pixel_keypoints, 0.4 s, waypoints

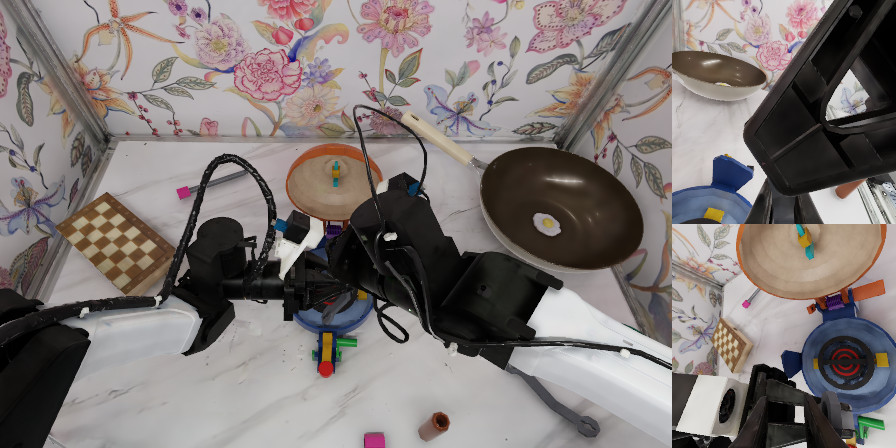R 6 36 542, -46 -16 87, 78 40 49, 27. L 13 84 586, 99 3 11, 7 59 -80, 16. Camera 696, 1 -58 -81

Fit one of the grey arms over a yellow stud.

R569584485499535489538562499 L425583511507587531505575510
